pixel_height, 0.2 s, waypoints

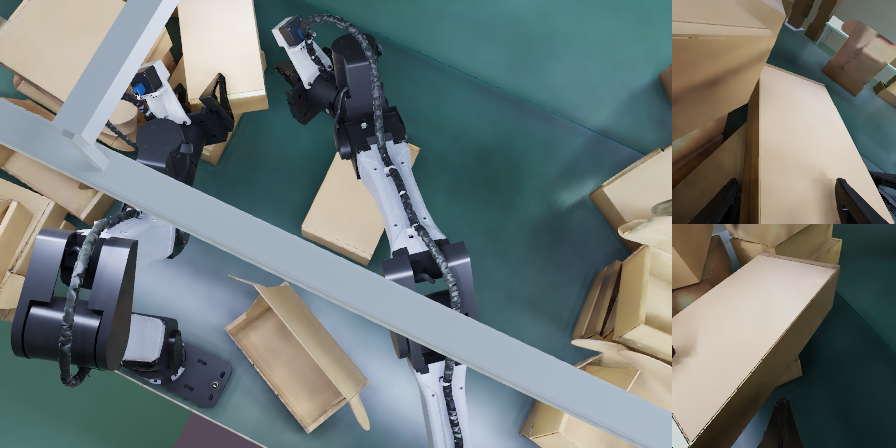R -79 969 477, -68 46 57, 69 13 71, 0. L -199 954 442, 12 29 95, 90 -44 2, 69. Camera 1063, 0 97 24, 100 0 0

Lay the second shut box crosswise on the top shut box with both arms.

R283069093501501499501 L199086109500498501499
